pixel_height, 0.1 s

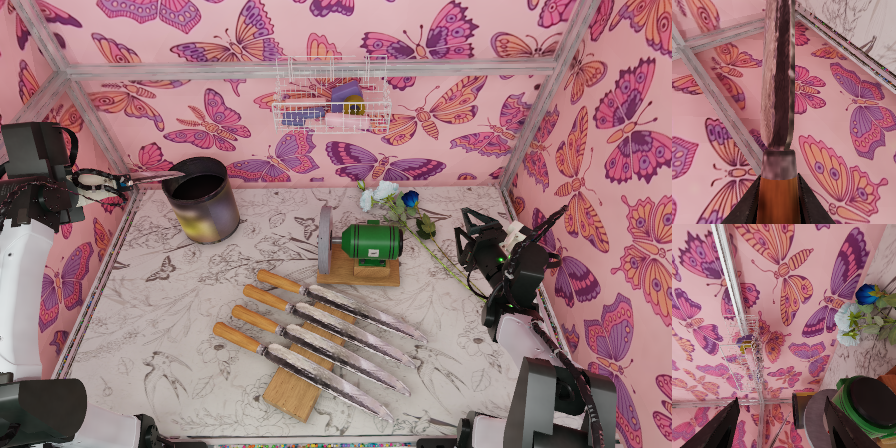R 263 633 519, -30 5 95, 1 100 -5, 61. L -502 494 478, -59 57 58, 13 77 -62, 25. Camera 882, -1 77 63, 100 1 0

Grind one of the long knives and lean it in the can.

R463222249500500500501 L059189387501506498475
